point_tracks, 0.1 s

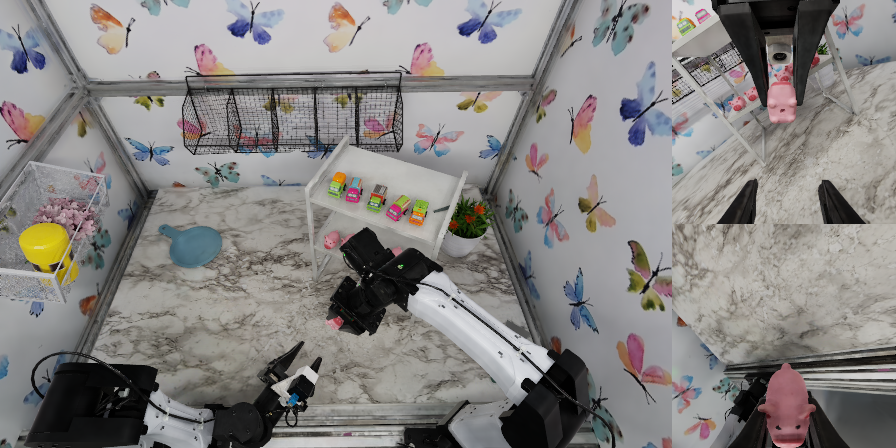R 2 193 737, -50 52 69, 75 66 3, 25. L -57 262 735, 56 -63 54, 72 70 6, 43. Camera 893, 0 -63 -77
0: (370.9, 297.2, 0.654)
1: (328.9, 313.0, 0.736)
2: (345.5, 327.7, 0.737)
10: (267.8, 408.8, 0.671)
11: (318.8, 365.6, 0.737)
12: (296.3, 344.5, 0.733)

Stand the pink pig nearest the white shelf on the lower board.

0: (366.8, 295.7, 0.648)
1: (332.9, 306.9, 0.745)
2: (348.7, 319.2, 0.746)
10: (247.2, 418.5, 0.663)
11: (299.2, 372.5, 0.732)
12: (276.0, 352.1, 0.728)
